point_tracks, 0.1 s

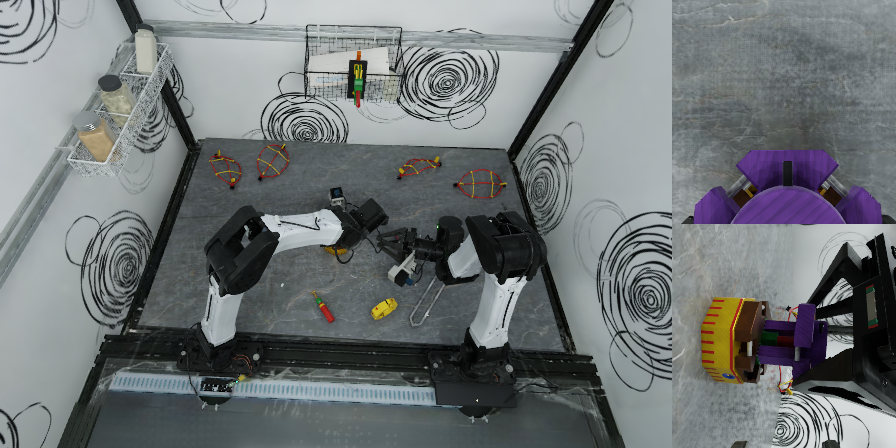R 125 50 979, -94 -15 30, -16 -59 -79, 35. L 4 10 999, -16 -12 98, 97 -18 14, 77. Camera 930, 1 -55 -84
0: (426.2, 249.7, 0.944)
1: (382.1, 247.5, 1.001)
2: (381.0, 236.6, 0.958)
10: (345.5, 233.5, 0.882)
11: (354.2, 224.3, 1.006)
12: (320.6, 230.6, 0.993)

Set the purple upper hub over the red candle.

0: (426.2, 249.7, 0.944)
1: (382.1, 247.6, 1.001)
2: (381.0, 236.6, 0.958)
10: (345.5, 234.0, 0.882)
11: (356.6, 224.2, 1.007)
12: (318.4, 231.5, 0.992)
